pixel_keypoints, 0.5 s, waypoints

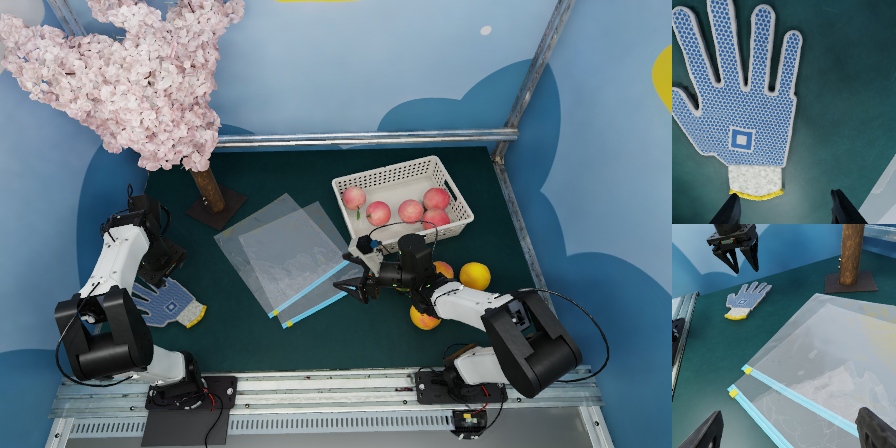R 17 111 918, -93 -2 36, 28 -69 67, 78. L -409 122 960, -10 48 87, 51 -73 46, 49. Camera 966, -2 -56 -83

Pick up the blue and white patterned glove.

R557570488502592471507539457 L319545496343564493325594494
